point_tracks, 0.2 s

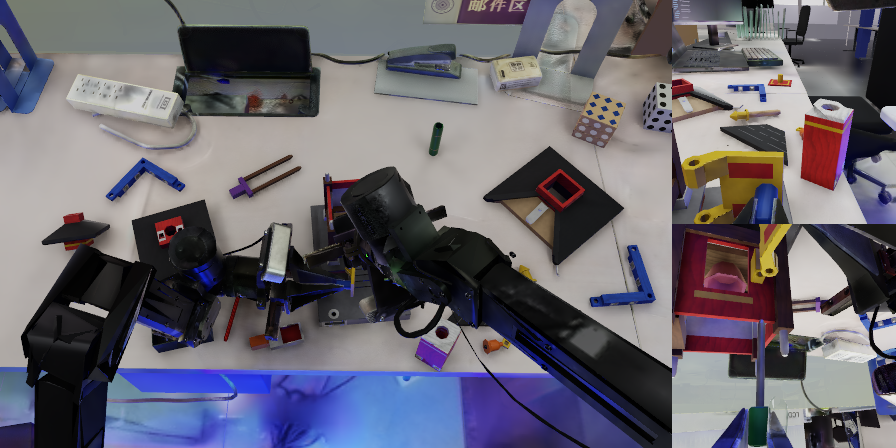R 22 -3 759, -29 -20 94, -92 33 -21, 9. L 0 80 834, 100 6 -7, -8 87 -48, 10. Camera 862, -1 -48 -88
0: (390.6, 243.9, 0.646)
1: (365.2, 217.8, 0.762)
2: (343.2, 225.7, 0.756)
10: (247.6, 277.9, 0.842)
11: (334.8, 294.2, 0.827)
12: (336.7, 273.5, 0.842)

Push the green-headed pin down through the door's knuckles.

0: (385.5, 241.5, 0.657)
1: (357.3, 217.2, 0.771)
2: (342.7, 223.1, 0.767)
10: (247.9, 278.7, 0.844)
11: (335.0, 292.1, 0.832)
12: (336.4, 278.5, 0.841)
